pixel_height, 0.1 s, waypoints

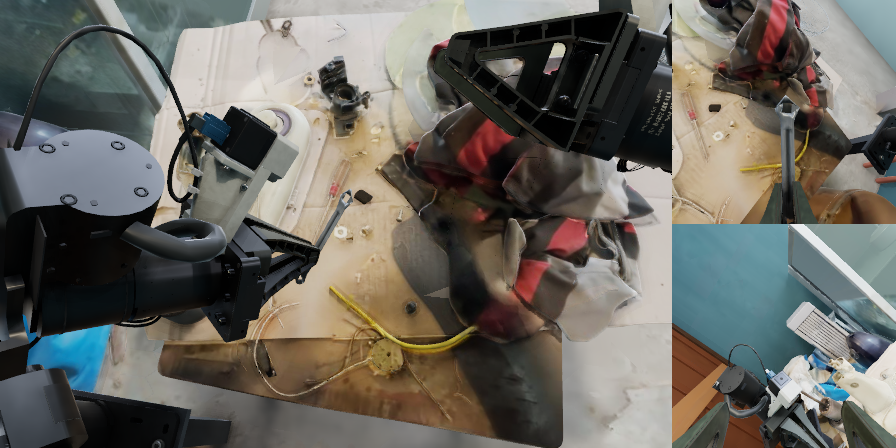R 58 232 208, -94 -14 30, 7 79 61, 80. L -57 369 134, 72 62 31, 63 -40 -67, 9. Camera 559, -7 92 40, 100 8 0

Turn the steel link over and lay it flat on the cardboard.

R459060326500499500501 L279245255496496458493
